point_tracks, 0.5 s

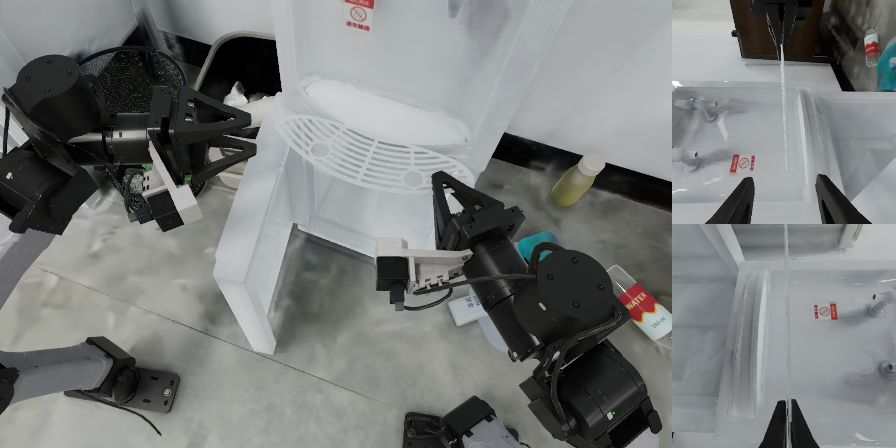R 115 -43 530, -38 -80 45, -1 -49 -87, 3. L -107 -100 557, 100 -4 6, -3 50 87, 47. Camera 939, 1 -47 -88
0: (500.9, 278.3, 0.475)
1: (439.9, 189.9, 0.540)
2: (443.7, 178.0, 0.520)
10: (135.2, 139.0, 0.549)
11: (246.1, 154.5, 0.586)
12: (238.3, 116.1, 0.528)

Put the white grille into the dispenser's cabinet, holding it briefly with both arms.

0: (506.3, 281.5, 0.469)
1: (444.3, 189.8, 0.530)
2: (448.1, 179.6, 0.513)
10: (134.6, 138.6, 0.546)
11: (246.3, 152.6, 0.581)
12: (237.7, 115.3, 0.523)
